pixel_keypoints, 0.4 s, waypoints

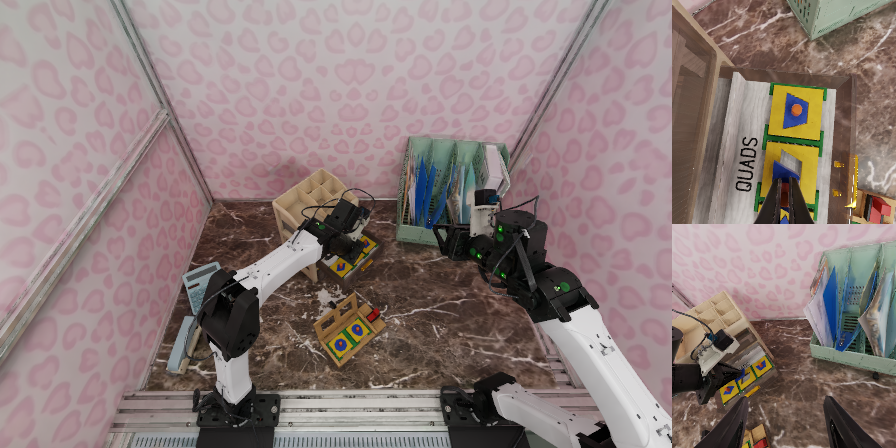R 256 12 669, -30 -38 87, 95 0 33, 61. L 46 72 867, 33 19 93, 80 47 -38, 8. Camera 887, -1 -64 -77

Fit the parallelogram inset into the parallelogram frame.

R652546500596508498627507501 L504528510520539509515534505
